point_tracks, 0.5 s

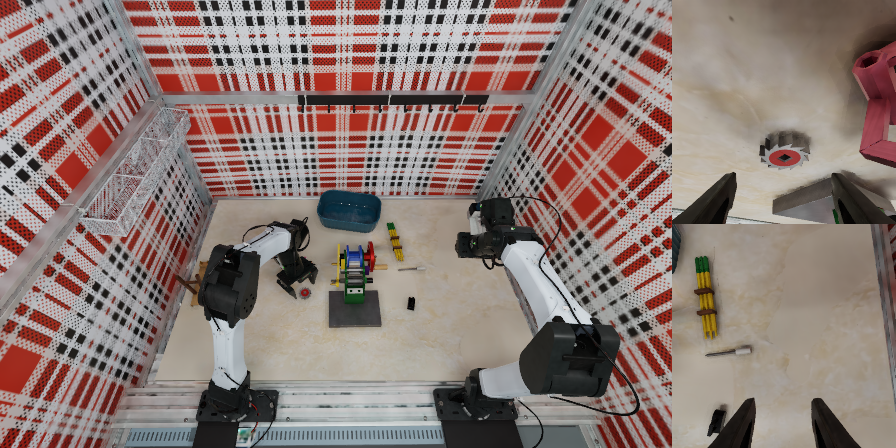R 376 68 852, 1 14 99, 100 5 -2, 39. L -107 206 942, 18 76 62, 73 -53 43, 69. Camera 895, 0 -64 -77
0: (485.8, 244.5, 0.733)
1: (455.1, 247.0, 0.852)
2: (475.5, 248.0, 0.851)
10: (292.5, 262.8, 0.868)
11: (313.2, 279.7, 0.961)
12: (291.7, 296.9, 0.923)

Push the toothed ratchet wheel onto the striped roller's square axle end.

0: (485.8, 244.5, 0.733)
1: (455.1, 247.1, 0.852)
2: (475.4, 248.1, 0.852)
10: (294.3, 266.5, 0.881)
11: (314.8, 282.8, 0.975)
12: (293.5, 300.1, 0.936)
